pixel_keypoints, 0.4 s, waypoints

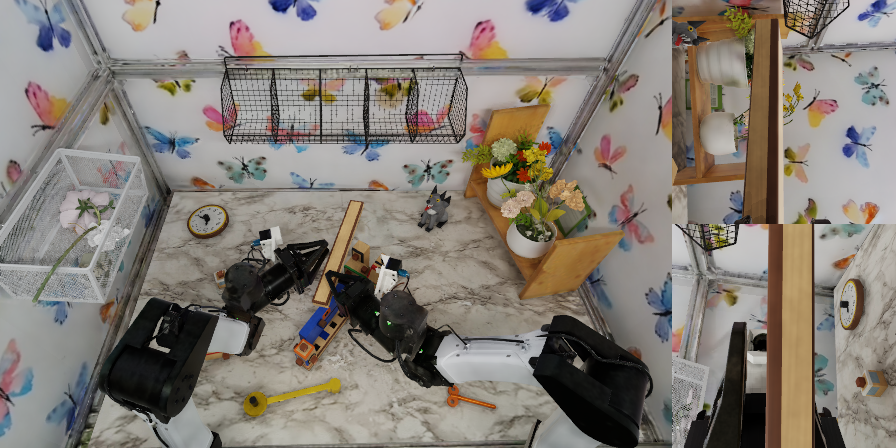R -9 106 782, -66 -52 54, 17 60 78, 16. L -27 51 815, 79 -54 30, -8 -58 -81, 24. Camera 867, 0 -65 -76

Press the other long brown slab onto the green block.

R540637495495573500497580484 L425551502474502535469513529
